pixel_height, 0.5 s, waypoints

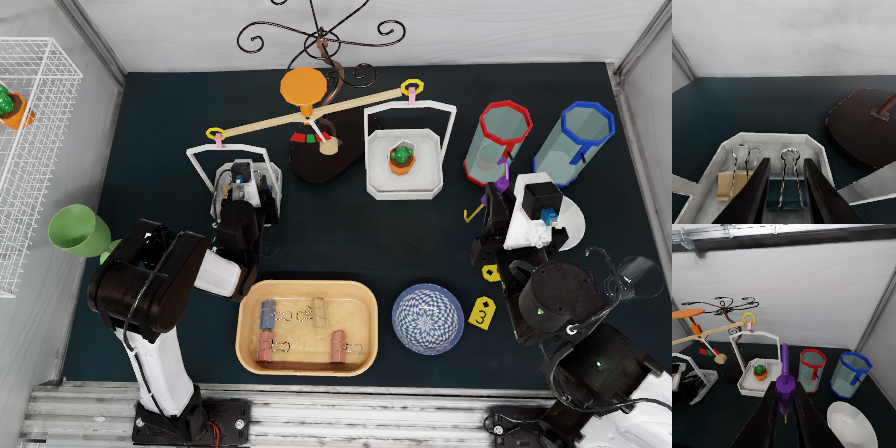R 178 557 275, -9 9 99, 100 1 9, 14. L -220 829 449, -2 29 96, 100 3 1, 32. Camera 876, -6 92 39, 100 7 0

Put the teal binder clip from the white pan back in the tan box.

R500192320500500500486 L255180052502501499501
